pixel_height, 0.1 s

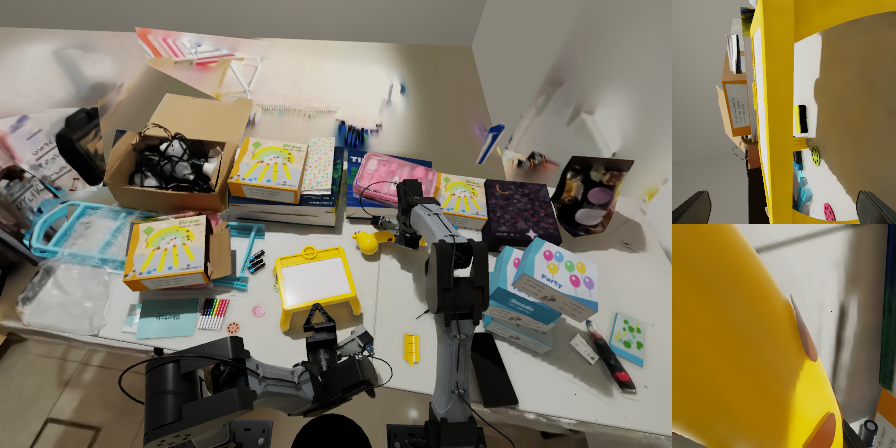R 248 820 593, 21 92 32, 32 -38 87, 49. L -20 761 311, -15 24 96, 5 97 -23, 86. Camera 849, 2 79 62, 100 -3 0

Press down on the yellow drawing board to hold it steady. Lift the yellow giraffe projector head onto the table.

R410238029500500500460 L312321084502498504501
